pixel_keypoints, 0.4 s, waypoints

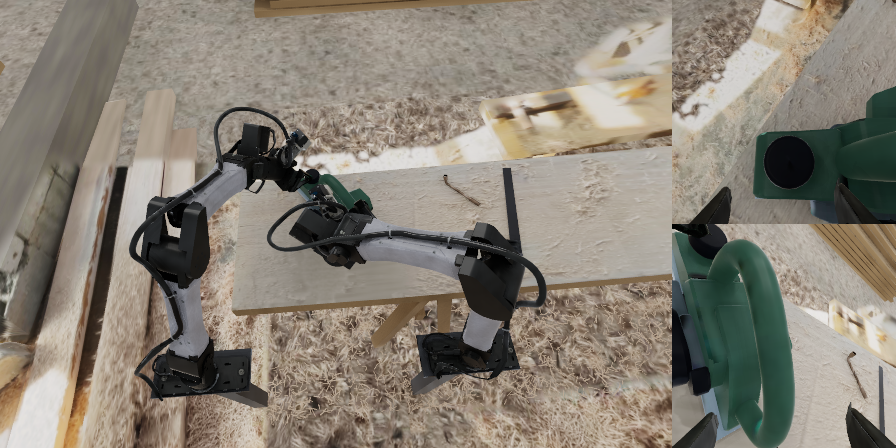R 36 -23 893, 19 -43 88, 76 -51 -41, 77. L -95 -144 1022, 60 -6 80, 62 66 -42, 63. Camera 932, -2 -50 -87

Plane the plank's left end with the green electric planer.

R510514564504500558535466556 L445423544484441539466412541
